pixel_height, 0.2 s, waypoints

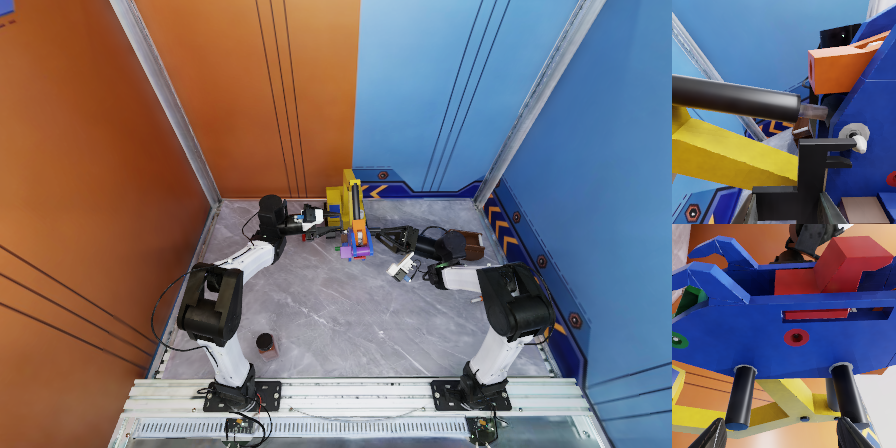R 130 623 490, -96 -16 23, 3 -89 -46, 64. L 1 591 514, 100 -1 10, 9 51 -86, 36. Camera 874, 0 76 65, 100 0 0

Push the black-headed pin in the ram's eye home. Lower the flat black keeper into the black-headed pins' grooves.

R381235257504498500500 L338221284500501500464
